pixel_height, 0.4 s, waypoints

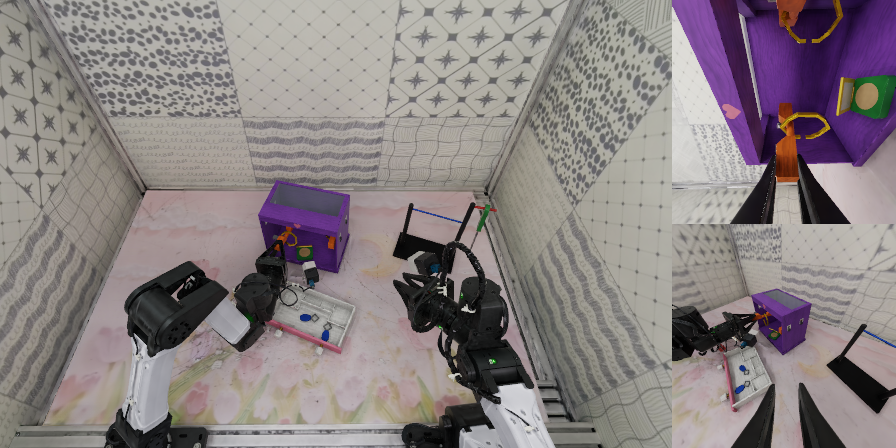R 141 648 374, -55 32 77, 81 0 58, 24. L -142 762 541, 12 1 99, -1 100 -1, 21. Camera 884, 0 78 63, 100 -1 0

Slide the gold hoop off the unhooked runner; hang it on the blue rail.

R389282225507479509499 L271262140494490499479
